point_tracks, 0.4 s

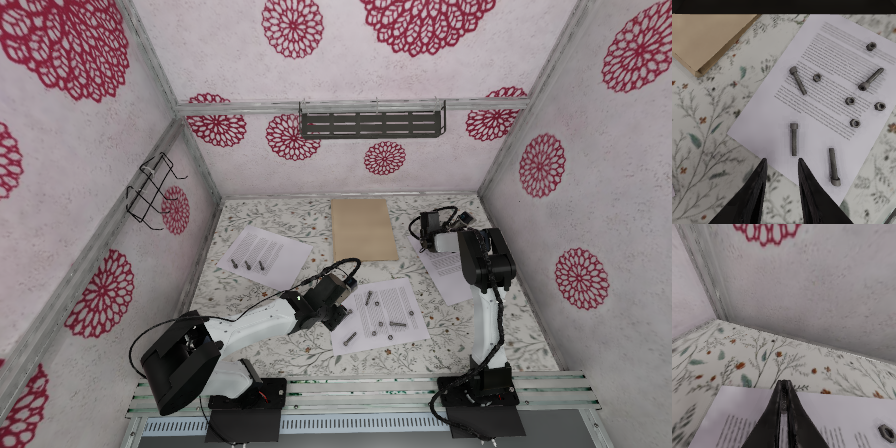R 480 37 1023, 92 -11 38, 34 70 -62, 6. L 5 254 838, 37 24 89, 68 58 -44, 33. Camera 880, -1 -63 -77
0: (441.6, 238.4, 0.978)
1: (464.7, 231.6, 1.032)
2: (469.3, 236.9, 1.015)
10: (320.8, 309.8, 0.731)
11: (343.8, 314.9, 0.827)
12: (331.8, 302.3, 0.850)

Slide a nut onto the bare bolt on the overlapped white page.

0: (439.5, 240.2, 0.989)
1: (464.7, 233.5, 1.033)
2: (467.8, 237.7, 1.021)
10: (340.6, 317.2, 0.740)
11: (371.3, 334.0, 0.794)
12: (368.3, 315.5, 0.826)
